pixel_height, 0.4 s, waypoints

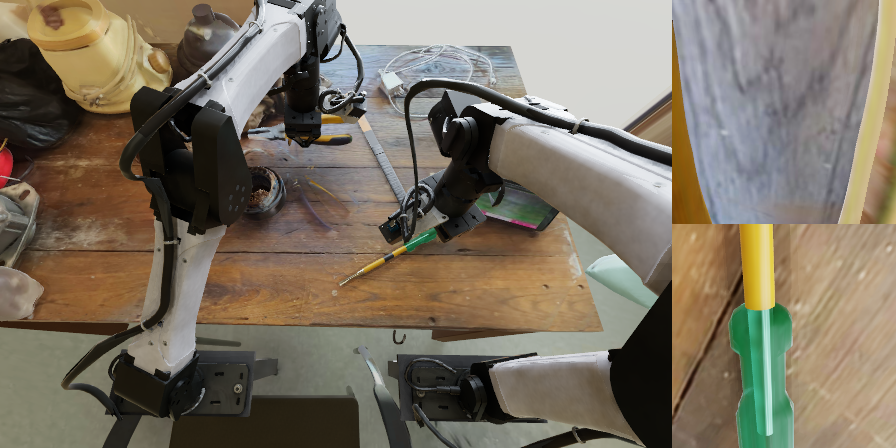R 167 506 207, -3 100 -3, -47 1 89, 48. L -67 510 420, -7 100 7, 3 8 -100, 59. Camera 559, -1 92 38, 100 1 0

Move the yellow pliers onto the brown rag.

R433225053500500500500 L307127054502499498459
